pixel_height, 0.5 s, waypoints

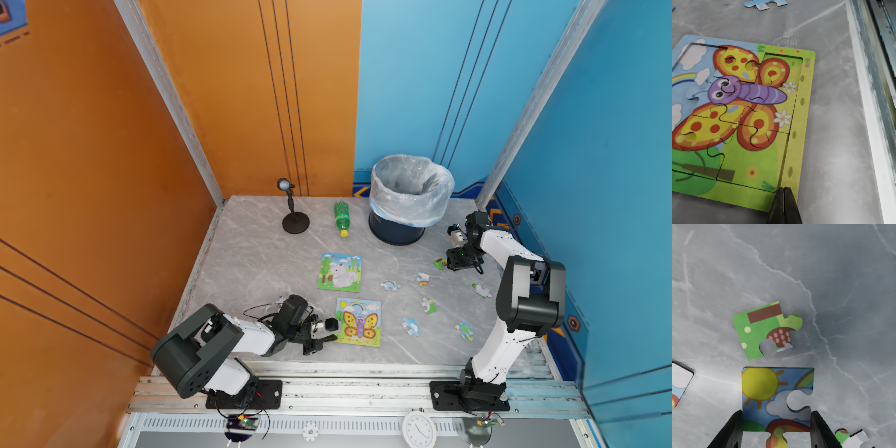R 407 835 502, -3 98 21, 98 -1 18, 39. L -14 878 271, 81 59 6, 7 0 -100, 0. Camera 897, 0 77 64, 100 1 0

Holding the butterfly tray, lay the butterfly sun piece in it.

R434268083505512501497 L331341008495499505500
